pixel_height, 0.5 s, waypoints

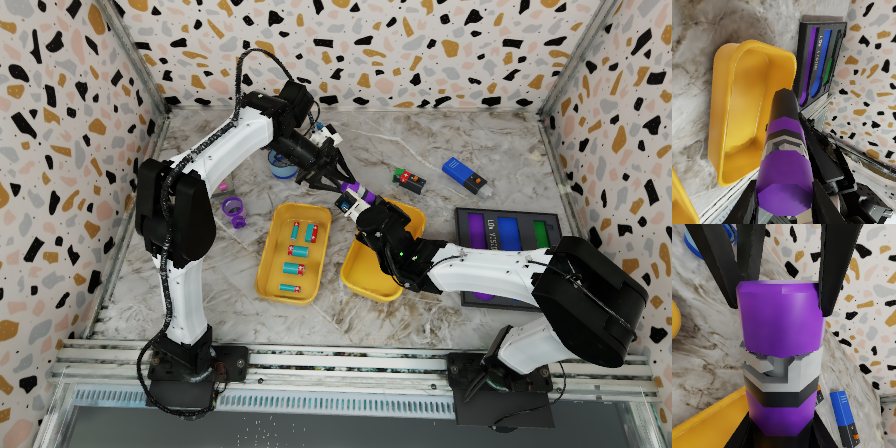R 70 700 448, -12 42 90, 65 -65 39, 35. L 5 651 473, 75 62 -22, 64 -77 1, 34. Camera 842, -2 87 50, 100 2 0

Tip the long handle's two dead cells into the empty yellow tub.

R375206141500500500487 L344183193430442517487
